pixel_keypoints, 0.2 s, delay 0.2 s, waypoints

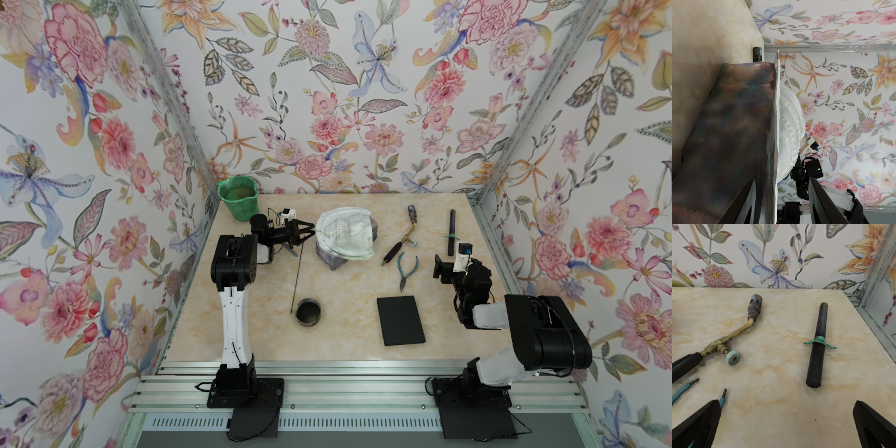R 385 114 938, 5 -55 84, 100 1 -5, 91. L -90 20 1018, 97 -19 18, 1 -64 -77, 35. Camera 901, 0 -64 -77

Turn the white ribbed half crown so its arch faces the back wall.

R626590500 L450516506483500511484512502
